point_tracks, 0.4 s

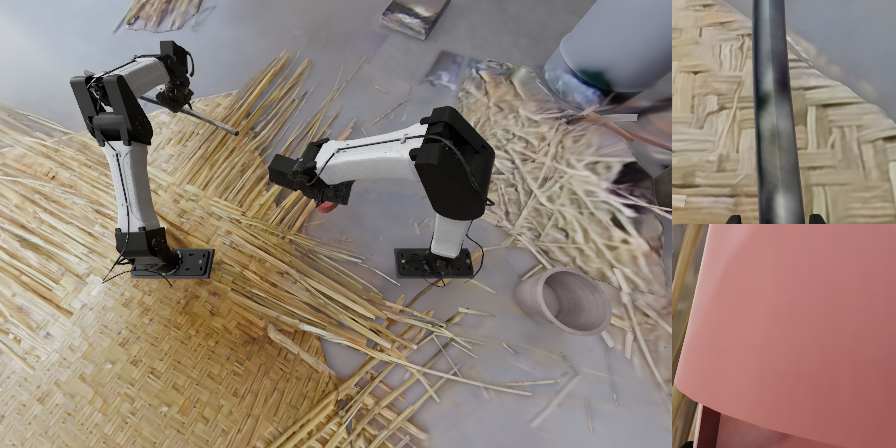R -13 -102 668, 17 -11 98, 96 24 -14, 80. L -590 -431 836, -64 1 77, 42 -83 36, 32. Camera 746, 0 -36 -93
0: (321.8, 186.8, 0.550)
1: (315.2, 185.0, 0.675)
2: (348.2, 192.4, 0.660)
10: (176.4, 90.1, 0.743)
11: (177.9, 100.5, 0.845)
12: (168.2, 109.9, 0.827)

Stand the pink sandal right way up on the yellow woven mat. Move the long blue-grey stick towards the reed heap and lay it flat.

0: (318.4, 217.6, 0.494)
1: (302.8, 217.0, 0.609)
2: (328.1, 209.3, 0.615)
10: (206.4, 87.9, 0.720)
11: (204.0, 98.7, 0.819)
12: (199.8, 102.1, 0.813)
